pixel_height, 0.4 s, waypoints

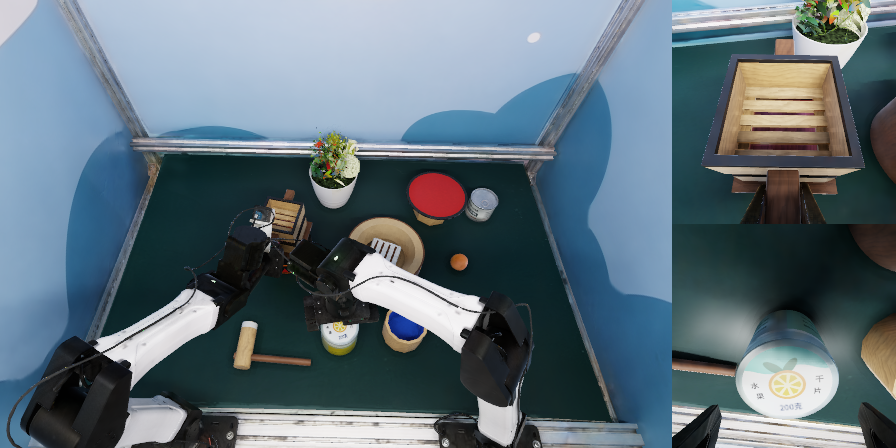R 14 781 288, 0 100 0, 99 0 16, 94. L -140 753 459, 19 55 81, 97 -1 -23, 20. Camera 901, 1 83 56, 100 -1 0

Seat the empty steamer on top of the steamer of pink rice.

R340321112500501500500 L272243147500500500480
